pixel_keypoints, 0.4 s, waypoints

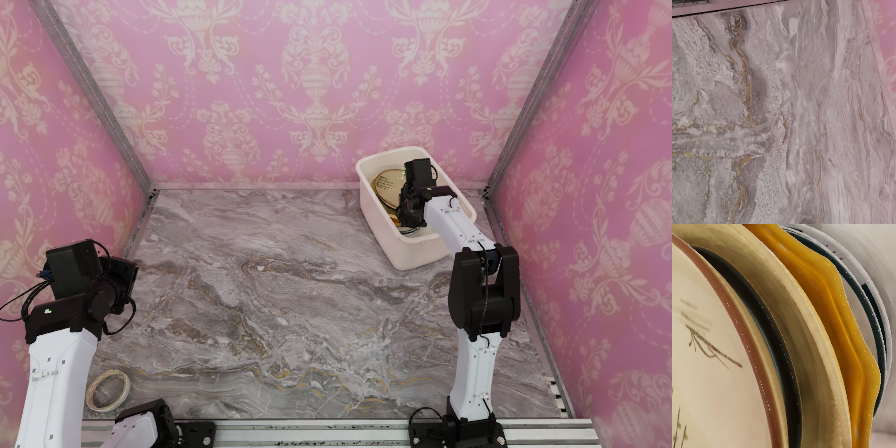R 198 -39 990, 1 4 100, 0 100 -4, 28. L -443 106 750, -23 -12 97, 30 -95 -5, 29. Camera 883, 0 -62 -78

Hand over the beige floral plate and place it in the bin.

R619468329594448344596482354 L269600500294556500288593500
